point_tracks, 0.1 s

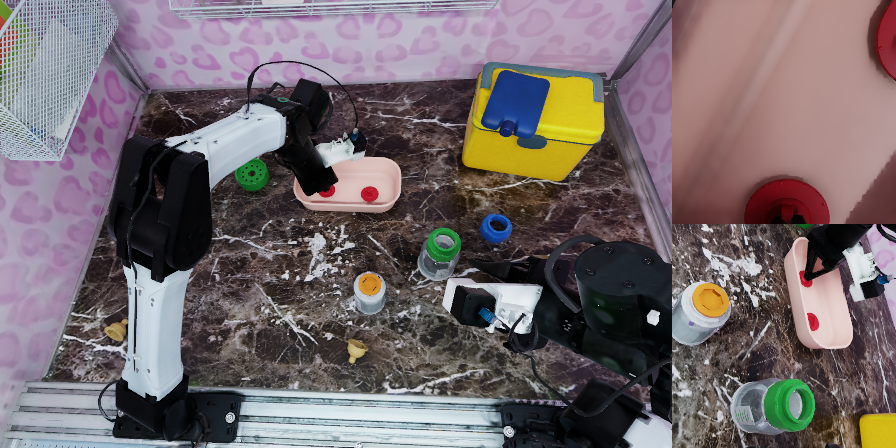R 175 66 486, -51 -24 83, 19 -97 -17, 27. L -24 -78 808, 30 36 88, 42 79 -46, 3. Camera 699, -8 -46 -88
0: (573.8, 319.8, 0.387)
1: (471.5, 294.9, 0.490)
2: (480.9, 259.0, 0.482)
10: (303.0, 156.5, 0.702)
11: (326.9, 190.3, 0.803)
12: (322.4, 181.9, 0.813)

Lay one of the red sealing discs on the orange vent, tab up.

0: (573.7, 319.7, 0.387)
1: (471.6, 294.9, 0.490)
2: (480.8, 259.3, 0.482)
10: (299.6, 143.3, 0.665)
11: (324.8, 179.7, 0.767)
12: (320.8, 172.3, 0.776)
